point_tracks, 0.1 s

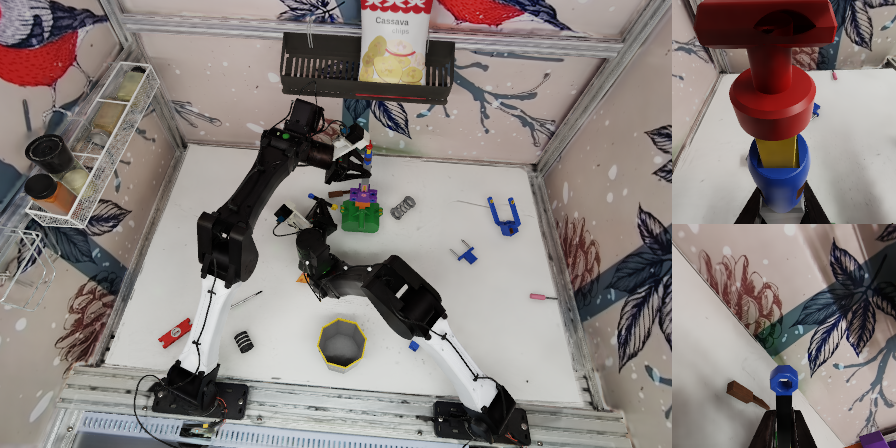R -40 -52 1011, 11 -83 55, 56 -40 -72, 8. L 70 -126 894, 92 26 30, -8 86 -50, 18. Camera 935, 1 -53 -85
0: (314.7, 242.9, 0.945)
1: (318.1, 206.7, 1.022)
2: (323.8, 202.0, 1.001)
10: (318.3, 154.6, 0.858)
11: (365.4, 177.1, 0.885)
12: (366.1, 164.3, 0.904)

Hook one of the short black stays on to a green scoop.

0: (315.6, 244.9, 0.948)
1: (319.1, 207.8, 1.021)
2: (323.1, 204.5, 1.006)
10: (319.0, 156.7, 0.866)
11: (365.6, 177.4, 0.895)
12: (366.0, 169.2, 0.908)
